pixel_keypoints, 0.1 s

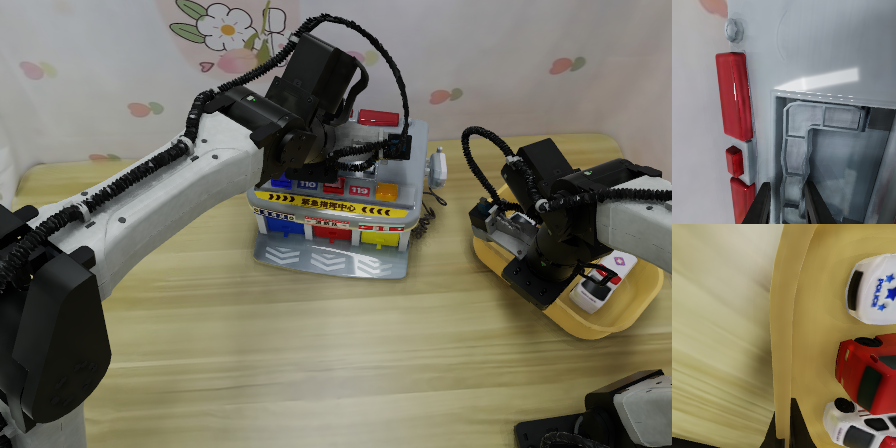R 265 84 750, 8 45 89, 72 -64 26, 2. L -7 -112 738, 23 -13 97, -8 98 15, 24. Camera 752, 0 -48 -88

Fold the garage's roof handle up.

R705513499680572502691562498 L468366482493389484496344483
